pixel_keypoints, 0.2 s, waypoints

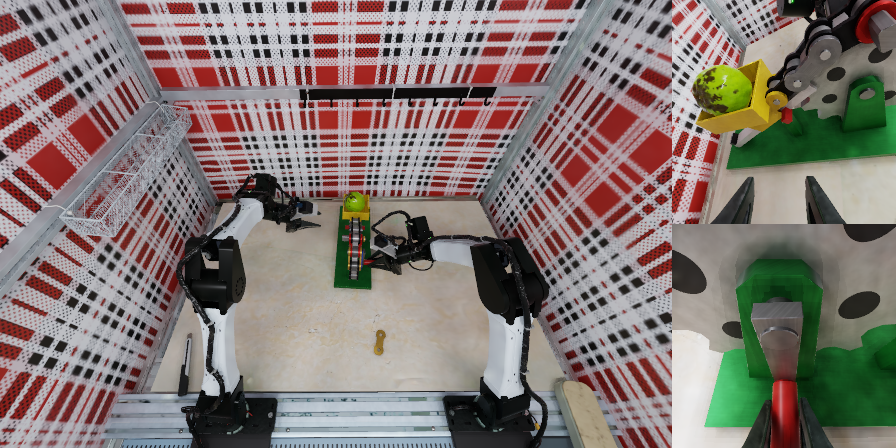R 118 126 864, -86 27 43, 7 -77 63, 18. L -62 -15 836, 89 16 43, -5 97 -25, 35. Camera 806, -1 -64 -77

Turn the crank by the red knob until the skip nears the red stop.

R570543503535559506535549497 L444483500480507498481479501
